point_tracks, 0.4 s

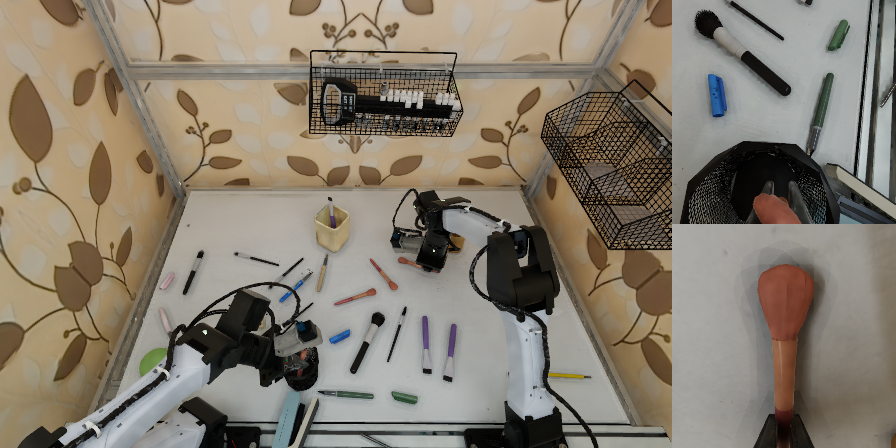R 255 119 1007, 4 60 80, 40 -74 54, 9. L -70 288 759, 69 41 60, 22 67 -71, 11. Camera 857, -1 -66 -75
0: (436.0, 242.6, 0.911)
1: (426.8, 271.2, 0.999)
2: (429.6, 262.8, 1.014)
10: (255.0, 350.6, 0.687)
11: (303.4, 369.3, 0.748)
12: (301.1, 355.4, 0.770)

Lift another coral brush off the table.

0: (431.7, 230.5, 0.845)
1: (408.1, 253.5, 0.942)
2: (411.3, 248.0, 0.952)
10: (256.2, 348.3, 0.688)
11: (305.1, 368.6, 0.747)
12: (301.1, 346.8, 0.780)
